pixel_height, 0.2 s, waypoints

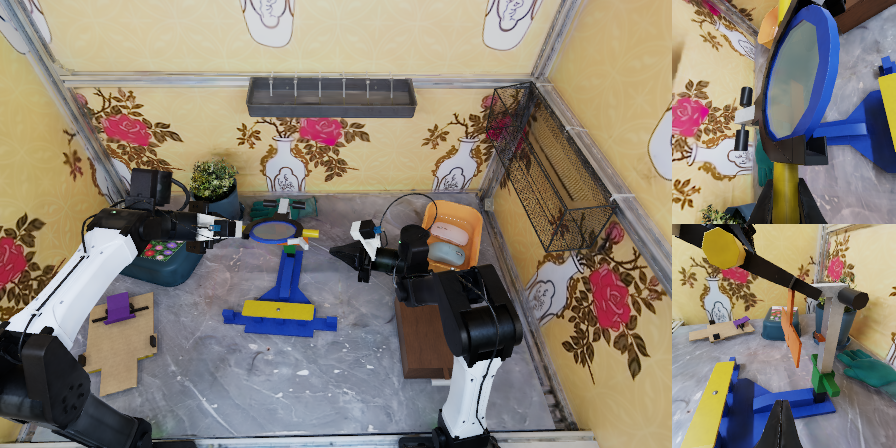R 9 722 525, -97 5 23, 23 0 97, 0. L -206 629 515, 72 56 41, -5 64 -77, 16. Camera 902, 1 76 65, 100 -1 0

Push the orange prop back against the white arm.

R335252180500500500501 L234229273500500500494
